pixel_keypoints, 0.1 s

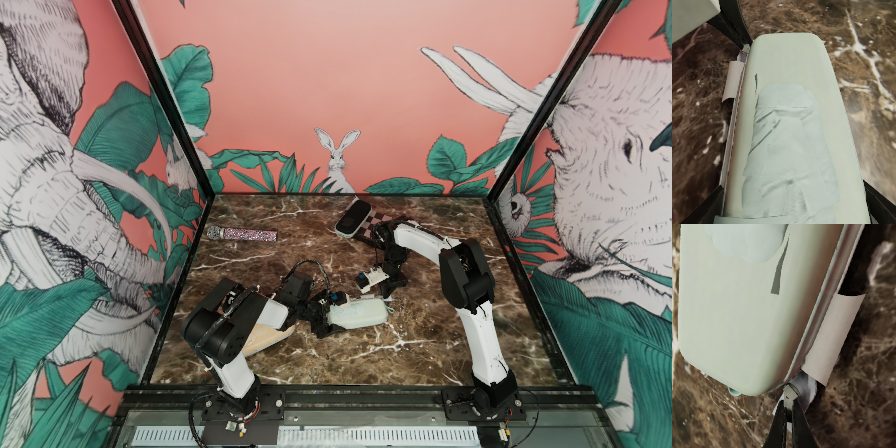R 156 223 946, -10 89 44, -41 -44 80, 4. L 13 279 907, 81 28 52, 13 77 -63, 80. Camera 894, 2 -63 -78

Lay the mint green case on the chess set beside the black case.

R551557496545607498543603490 L471631499506654513503626486
